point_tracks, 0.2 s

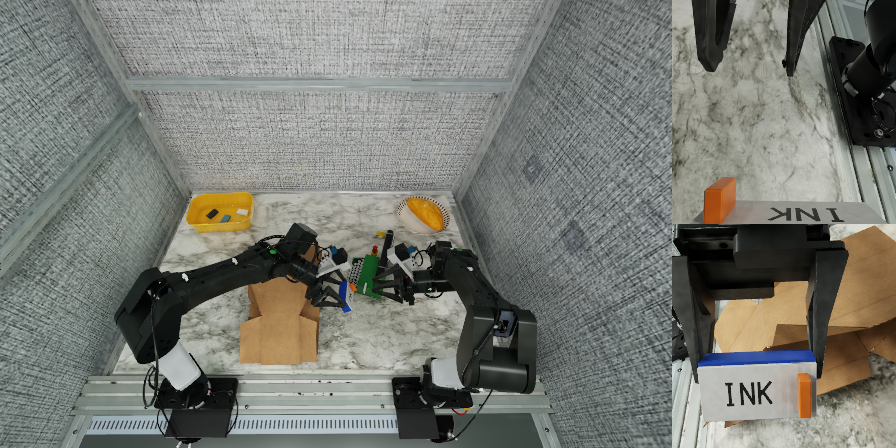R 109 158 740, -96 12 25, 15 -52 84, 32. L 17 181 744, 83 52 22, -10 52 -85, 72. Camera 873, 0 -63 -78
0: (425.3, 281.3, 0.711)
1: (377.3, 291.6, 0.719)
2: (377.9, 277.7, 0.762)
10: (303.7, 270.8, 0.717)
11: (341.1, 306.1, 0.705)
12: (343.8, 280.7, 0.783)

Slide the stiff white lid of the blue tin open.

0: (425.3, 282.4, 0.710)
1: (377.3, 292.3, 0.717)
2: (377.8, 278.5, 0.761)
10: (302.0, 269.4, 0.709)
11: (339.8, 304.1, 0.695)
12: (343.7, 281.7, 0.764)
